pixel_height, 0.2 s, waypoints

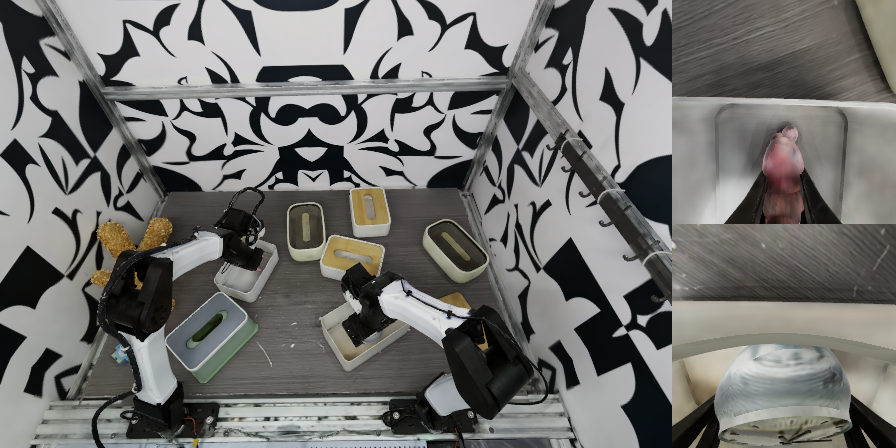R 74 847 331, -4 100 6, 84 0 54, 89. L -267 860 552, 11 94 33, 95 0 -33, 25. Camera 888, -1 77 63, 100 1 0

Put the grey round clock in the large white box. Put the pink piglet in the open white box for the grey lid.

R368329040500500500489 L254262027500500500487
